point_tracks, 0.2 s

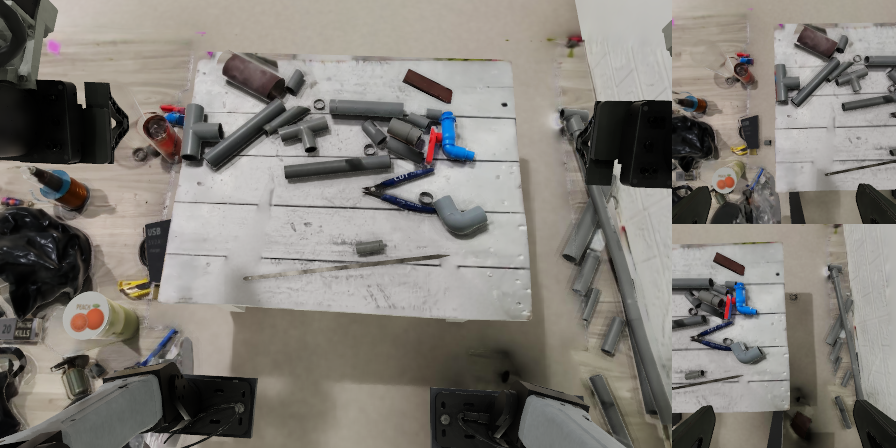R 281 -74 445, 4 -18 98, 100 4 -4, 92. L -257 -101 467, 7 -20 98, 100 5 -6, 92. Camera 727, -4 -29 -96
0: (735.7, 148.4, 0.327)
1: (574.7, 143.0, 0.447)
2: (696.7, 146.6, 0.443)
10: (-24.3, 120.2, 0.350)
11: (130.0, 123.6, 0.463)
12: (20.4, 119.2, 0.470)

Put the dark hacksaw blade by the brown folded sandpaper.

0: (723.5, 152.5, 0.331)
1: (568.7, 148.5, 0.451)
2: (684.3, 147.7, 0.447)
